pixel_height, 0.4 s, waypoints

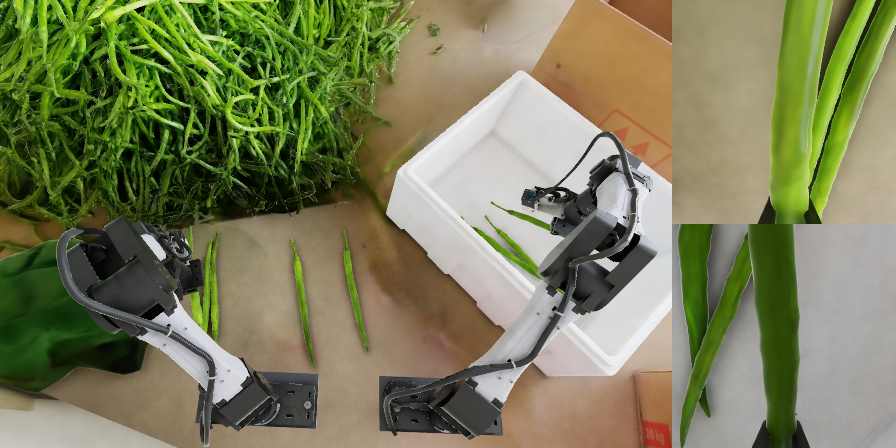R 509 912 329, 0 100 0, 46 1 89, 10. L -353 969 206, 1 100 -2, 97 -1 26, 12. Camera 1030, -1 94 35, 100 1 0

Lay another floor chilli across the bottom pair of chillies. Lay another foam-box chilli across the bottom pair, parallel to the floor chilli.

R564220159504498496496 L217279094501537500498
